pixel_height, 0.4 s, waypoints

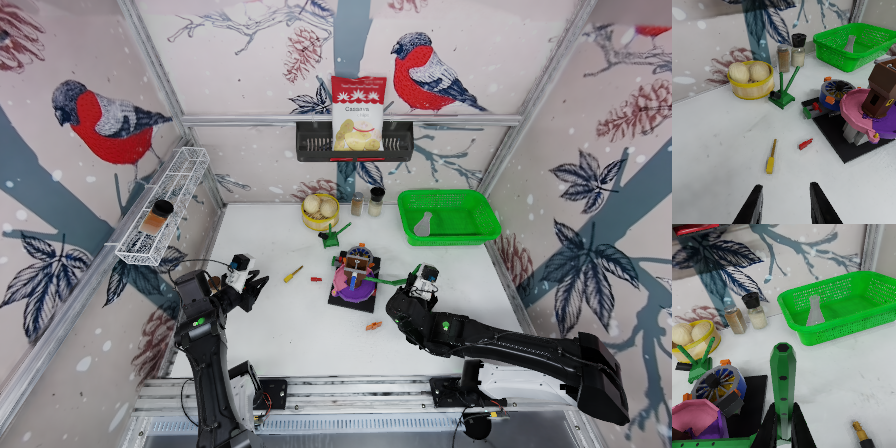R 224 693 385, 16 25 95, 96 17 -21, 10. L -207 673 375, 52 37 77, 82 1 -57, 31. Camera 901, 0 76 65, 100 -1 0

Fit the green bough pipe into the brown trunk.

R410278208500500500490 L260277228500500500499
